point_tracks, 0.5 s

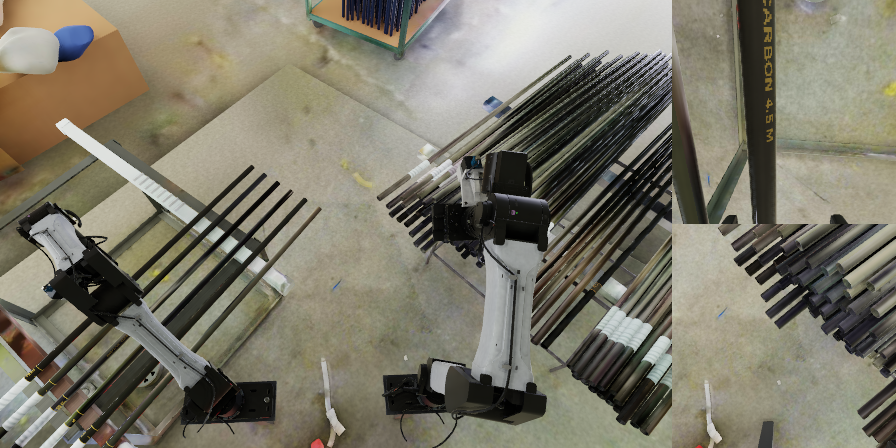R 246 -3 758, 0 2 100, 100 -4 0, 95. L -592 134 1006, 8 58 81, -80 -44 40, 44. Camera 978, -1 -50 -86
0: (484.3, 220.6, 0.638)
1: (431.7, 223.6, 0.758)
2: (489.7, 221.4, 0.758)
10: (81.4, 251.3, 0.908)
11: (103.1, 269.3, 1.018)
12: (116.9, 281.3, 0.993)

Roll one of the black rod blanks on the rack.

10: (83.0, 252.2, 0.907)
11: (107.4, 270.2, 1.018)
12: (120.3, 281.6, 0.991)
